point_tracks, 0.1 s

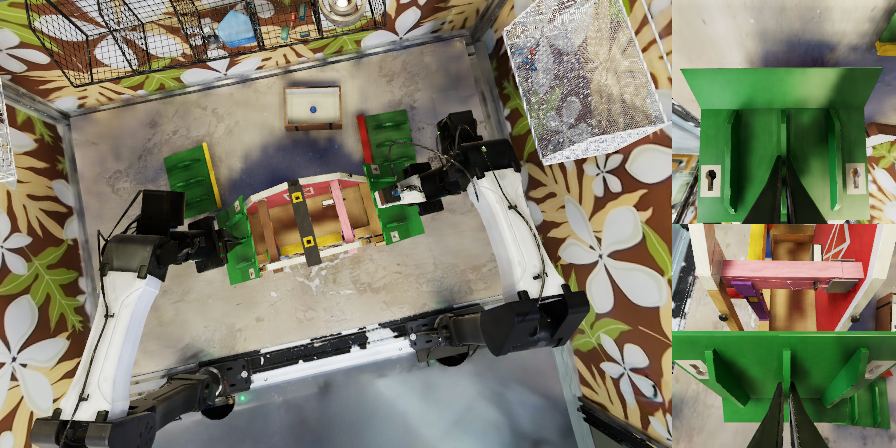R 128 -52 713, -57 22 79, -27 -96 7, 5. L -219 40 721, 45 -1 89, -25 -96 11, 5. Camera 867, 0 -8 -100
0: (441.0, 182.3, 0.618)
1: (397.0, 205.4, 0.712)
2: (393.8, 194.5, 0.714)
10: (189.2, 246.1, 0.614)
11: (234.6, 236.6, 0.722)
12: (237.0, 247.6, 0.719)

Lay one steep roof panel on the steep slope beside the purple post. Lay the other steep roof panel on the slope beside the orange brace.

0: (431.0, 183.0, 0.620)
1: (383.2, 205.5, 0.704)
2: (380.7, 196.5, 0.705)
10: (189.5, 246.5, 0.604)
11: (237.0, 235.3, 0.709)
12: (239.2, 244.3, 0.708)
